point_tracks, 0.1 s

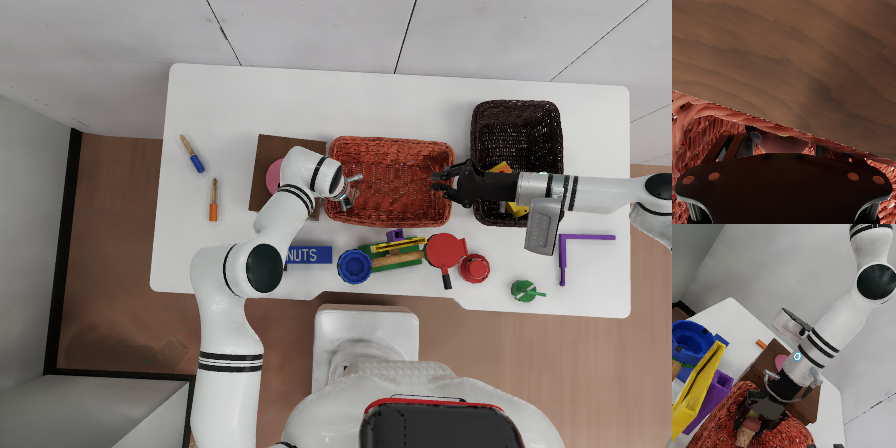R 192 -79 710, -86 -14 48, -19 -80 -57, 16. L 24 -73 914, 17 2 98, -27 -96 7, 41. Camera 955, -1 -8 -100
0: (507.7, 187.6, 0.652)
1: (438.8, 190.0, 0.720)
2: (438.1, 173.5, 0.700)
10: (337.6, 187.8, 0.796)
11: (342.5, 181.6, 0.916)
12: (349.4, 205.8, 0.912)

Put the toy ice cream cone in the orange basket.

0: (508.1, 187.6, 0.652)
1: (439.2, 190.0, 0.720)
2: (438.5, 173.5, 0.700)
10: (337.5, 189.3, 0.798)
11: (344.6, 191.3, 0.917)
12: (346.8, 199.1, 0.915)
